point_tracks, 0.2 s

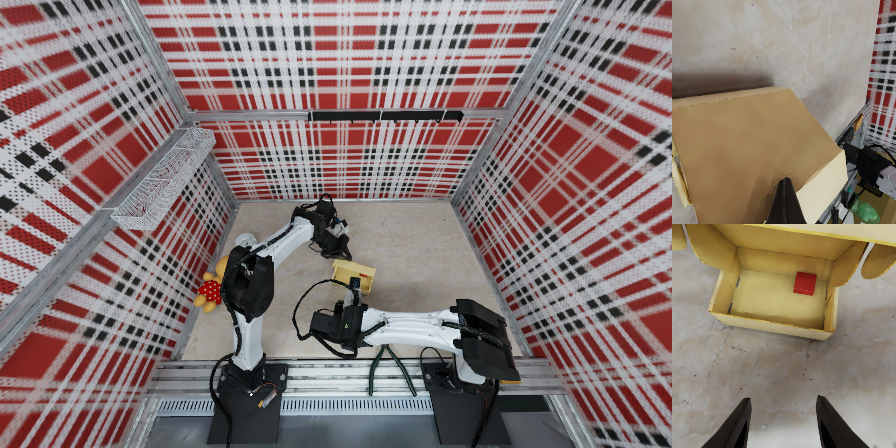R 54 266 698, 11 -4 99, 99 11 -11, 49. L 46 119 762, 67 56 48, 70 -27 -66, 0. Camera 799, -1 -64 -77
0: (350.9, 323.7, 0.579)
1: (341.9, 303.5, 0.701)
2: (363.0, 306.7, 0.694)
10: (325.3, 239.5, 0.705)
11: (350.8, 256.7, 0.756)
12: (346.7, 257.7, 0.769)

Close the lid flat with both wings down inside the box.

0: (352.5, 325.4, 0.588)
1: (345.4, 303.3, 0.711)
2: (366.3, 308.0, 0.700)
10: (324.3, 242.2, 0.697)
11: (349.6, 258.9, 0.751)
12: (345.4, 259.7, 0.764)
